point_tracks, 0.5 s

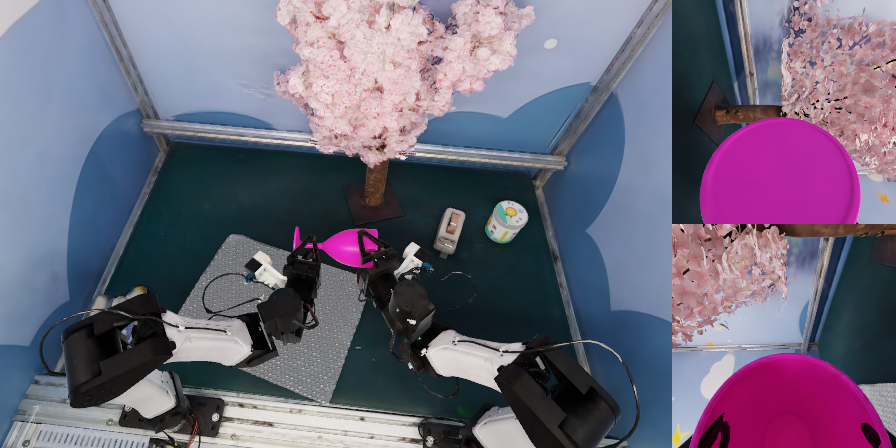R 54 46 812, -40 -76 52, -2 57 82, 79. L -50 48 804, 21 -81 55, 2 -56 -83, 45. Camera 896, 3 -56 -83
0: (389.1, 295.2, 0.750)
1: (363.9, 232.9, 0.772)
2: (360.2, 258.1, 0.853)
10: (296.1, 300.4, 0.738)
11: (311.3, 238.8, 0.777)
12: (312.2, 254.9, 0.831)

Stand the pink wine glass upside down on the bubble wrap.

0: (389.3, 295.1, 0.750)
1: (363.5, 234.4, 0.776)
2: (360.1, 257.0, 0.848)
10: (299.0, 296.6, 0.745)
11: (316.3, 242.3, 0.803)
12: (316.4, 247.3, 0.820)
